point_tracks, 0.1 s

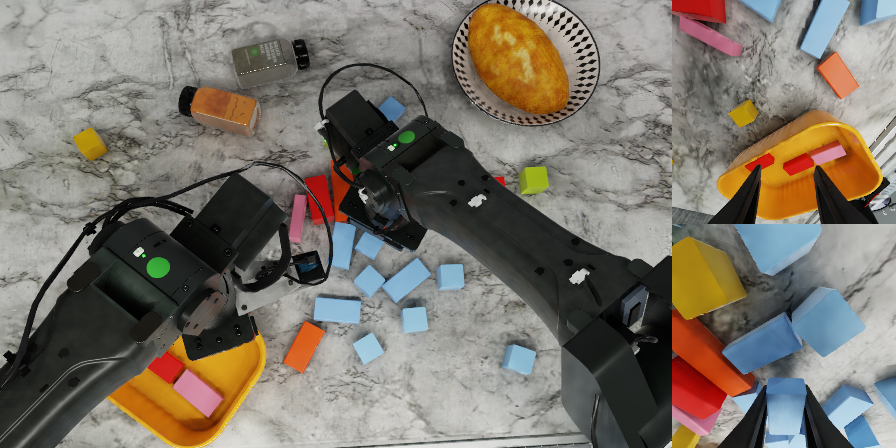R 60 0 740, -2 23 97, 87 48 -9, 28. L -124 90 626, -1 21 98, 32 93 -20, 46. Camera 749, 0 -25 -97
0: (392.6, 199.2, 0.623)
1: (365.6, 214.9, 0.742)
2: (398.2, 232.8, 0.737)
10: (199.4, 296.1, 0.509)
11: (232.7, 334.5, 0.619)
12: (215.7, 277.4, 0.633)

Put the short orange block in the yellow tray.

0: (420.7, 197.9, 0.587)
1: (394.7, 217.1, 0.705)
2: (409.6, 223.0, 0.705)
10: (227.3, 296.1, 0.518)
11: (263.4, 334.5, 0.627)
12: (233.6, 283.0, 0.641)
